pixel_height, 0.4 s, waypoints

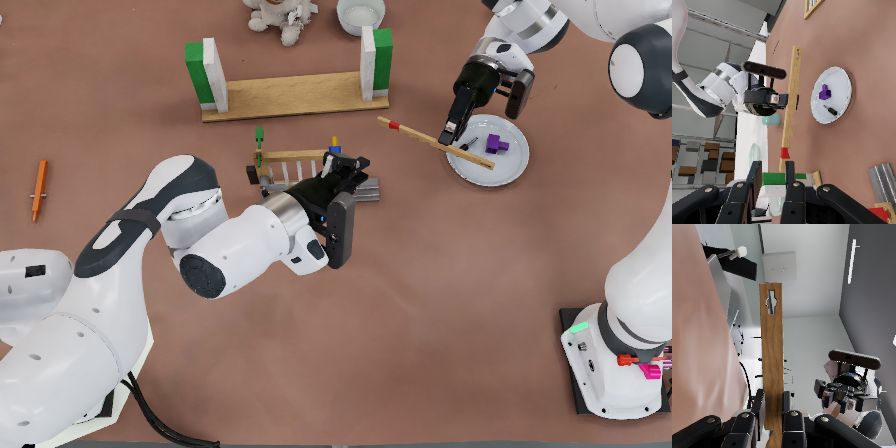R 194 996 619, -47 4 -88, -6 -100 -1, 17. L 32 908 508, 62 40 67, -6 88 -47, 23. Camera 1232, -1 91 41, 100 1 0

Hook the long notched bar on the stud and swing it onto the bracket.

R395148273461514507483 L361171324500500500501
